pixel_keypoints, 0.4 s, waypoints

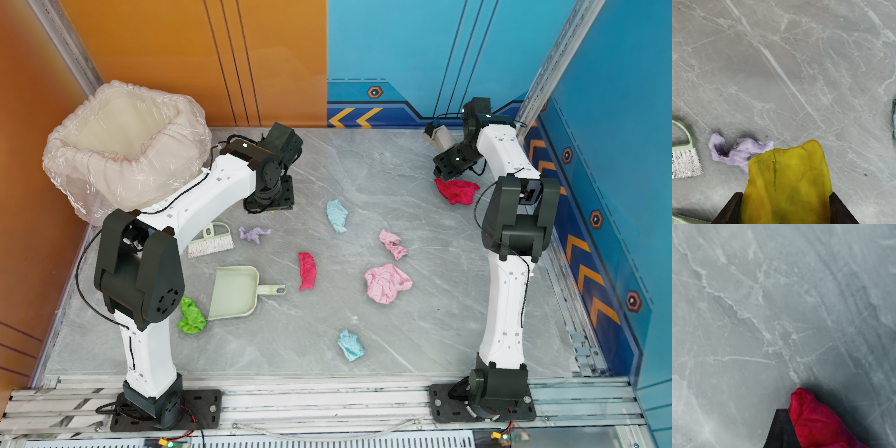R 267 -133 1036, -28 25 93, 81 -45 37, 0. L -145 -47 884, -8 19 98, 99 -10 10, 47. Camera 851, 2 -53 -85

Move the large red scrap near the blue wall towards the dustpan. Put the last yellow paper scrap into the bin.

R628398502597429500605423503 L379376354404394378374401374
